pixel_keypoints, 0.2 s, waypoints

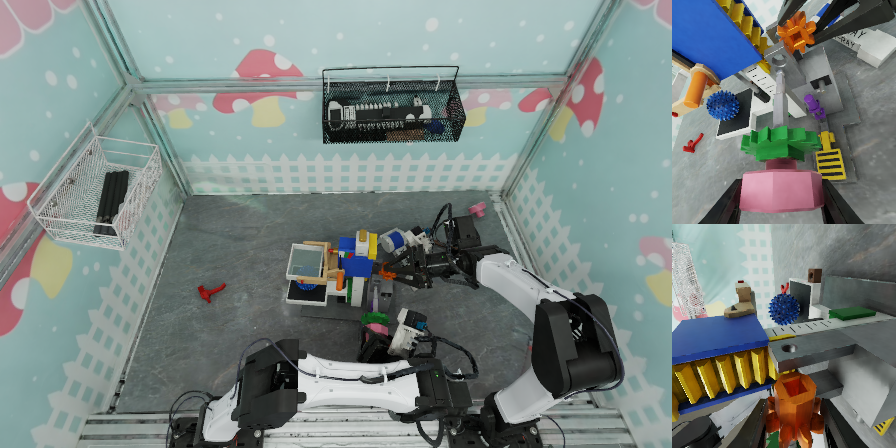R 134 115 825, -93 19 32, 36 61 70, 39. L 87 241 732, -20 -33 92, 85 41 34, 57. Camera 892, 0 -63 -77

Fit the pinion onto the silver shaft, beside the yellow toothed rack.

R603562502553569521555576488 L561728500547670491534662510
